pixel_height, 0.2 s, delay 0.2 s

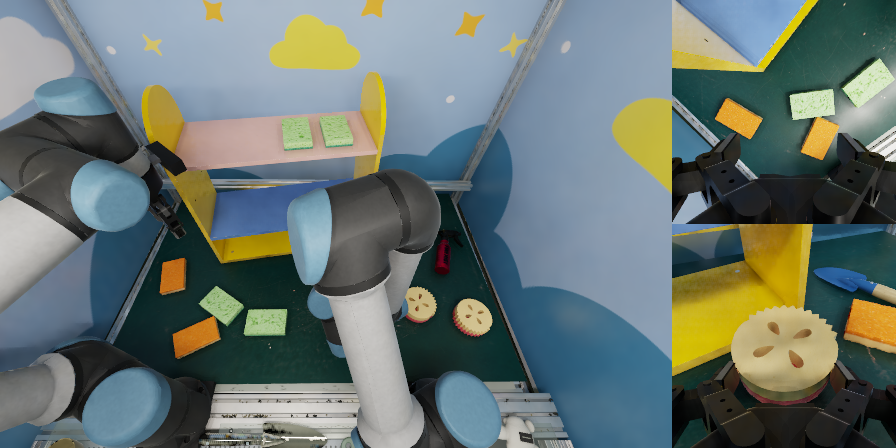R 58 758 468, 27 59 76, 94 0 -34, 81. L -368 472 381, 0 100 2, 77 1 -64, 85. Camera 800, 1 78 63, 100 -2 0

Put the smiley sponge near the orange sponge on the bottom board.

R343243077500469500460 L169224328
